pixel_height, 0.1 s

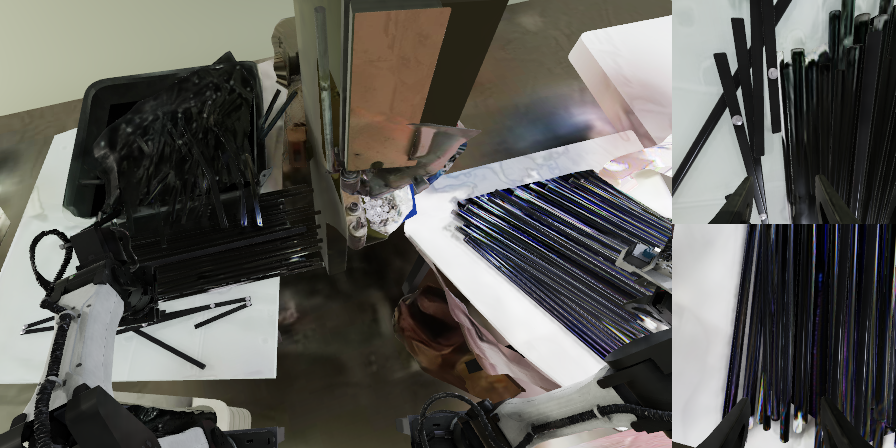R 549 660 193, -20 94 28, 62 -9 78, 50. L -375 725 203, -20 96 19, -17 -23 96, 44. Camera 798, 0 89 46, 100 0 0

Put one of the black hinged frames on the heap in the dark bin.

R637295139500500500499 L121301084486504505501
